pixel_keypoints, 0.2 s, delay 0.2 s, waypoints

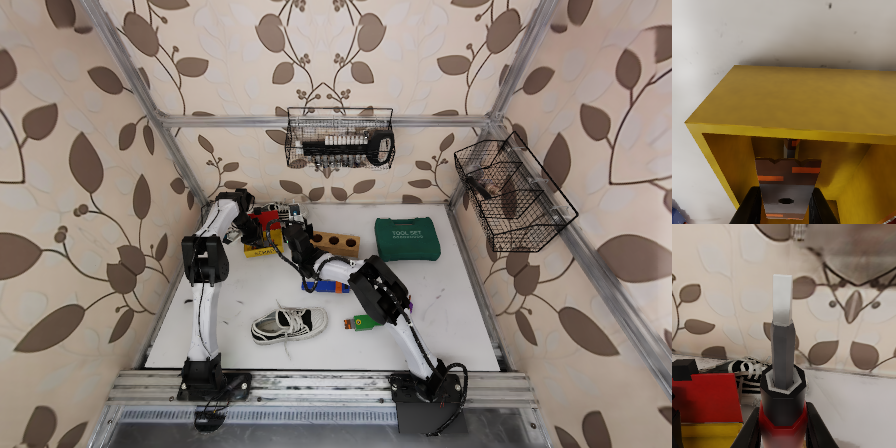R -143 -24 951, -19 -67 71, 98 -13 14, 29. L -300 73 1062, 26 62 74, -17 -73 67, 30. Camera 912, -1 -63 -77

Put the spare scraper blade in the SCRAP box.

R465534557460503561465502556 L411504510426525504426532523
